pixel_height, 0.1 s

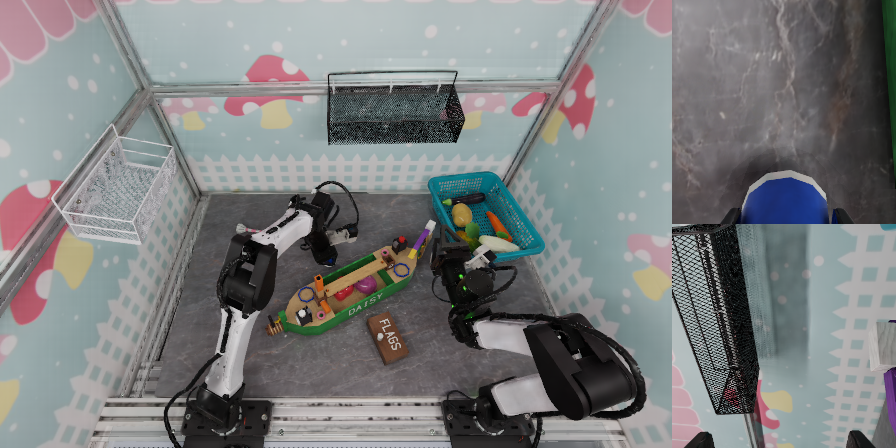R 271 665 495, -11 -11 99, -4 99 11, 61. L -23 843 546, 28 96 7, 33 -3 -94, 40. Camera 886, 0 78 63, 100 0 0

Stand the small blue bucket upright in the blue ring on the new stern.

R432232233494468504501 L334246105506499470460
